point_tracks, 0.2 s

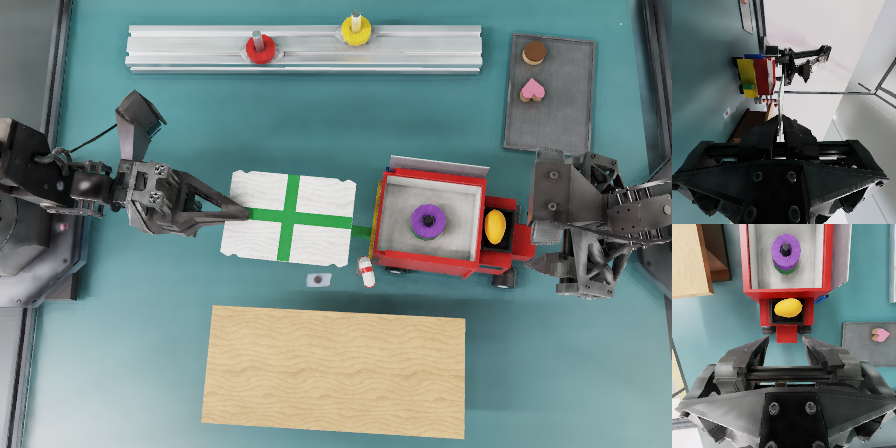R 235 17 718, -38 16 91, 13 -96 23, 57. L -108 -14 672, 99 12 -3, 0 -23 -97, 3. Camera 796, -4 -23 -97
0: (615.2, 221.6, 0.608)
1: (532.1, 270.2, 0.709)
2: (536.0, 207.0, 0.726)
10: (133.1, 199.2, 0.676)
11: (237.3, 208.9, 0.661)
12: (240.6, 214.0, 0.683)

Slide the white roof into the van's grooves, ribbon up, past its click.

0: (613.9, 223.6, 0.615)
1: (534.2, 271.9, 0.717)
2: (537.8, 208.8, 0.734)
10: (135.8, 188.6, 0.682)
11: (239.0, 200.2, 0.667)
12: (241.8, 204.9, 0.687)
